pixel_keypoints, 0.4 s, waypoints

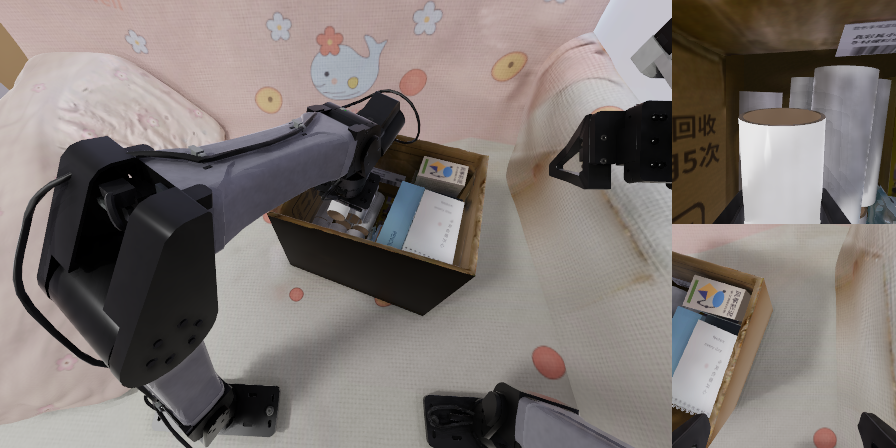R 298 -64 305, 3 1 100, 100 3 -3, 92. L 19 -60 562, -2 13 99, 92 39 -3, 38. Camera 565, -1 -49 -87

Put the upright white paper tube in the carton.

R895358499 L513435515523466510500453513
